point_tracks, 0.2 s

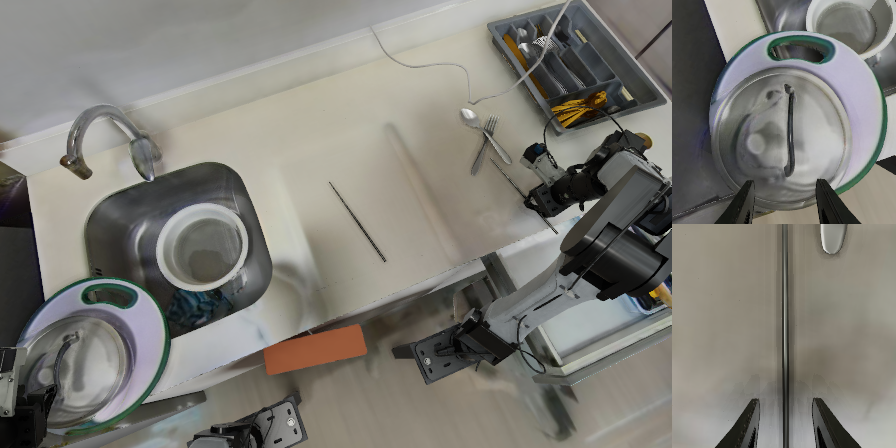R 453 -56 857, -12 10 99, 85 -51 16, 39. L -477 267 600, -14 -17 98, 99 5 15, 45. Camera 814, 0 -34 -94
0: (575.2, 189.0, 0.738)
1: (525.7, 205.7, 0.852)
2: (545.7, 192.8, 0.861)
10: (-24.0, 449.0, 0.483)
11: (58.2, 391.7, 0.605)
12: (13.0, 392.5, 0.596)

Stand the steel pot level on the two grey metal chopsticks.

0: (570.3, 193.0, 0.756)
1: (521.5, 210.5, 0.868)
2: (540.9, 198.1, 0.879)
10: (-24.0, 449.0, 0.483)
11: (57.9, 391.7, 0.605)
12: (13.3, 392.5, 0.596)
